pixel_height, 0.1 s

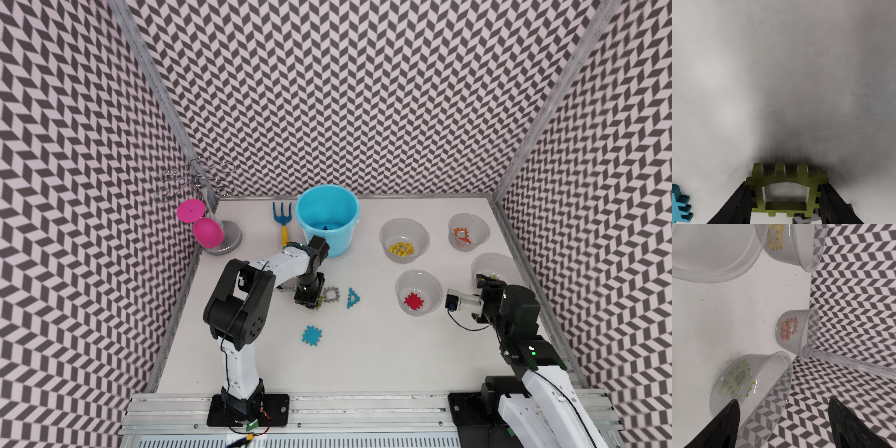R 382 744 372, 3 50 86, 1 -86 50, 63. L -84 878 399, 6 100 -4, 23 2 97, 47. Camera 892, -1 78 63, 100 1 0

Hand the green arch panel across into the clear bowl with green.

R458304138497461500501 L322300057488513490484
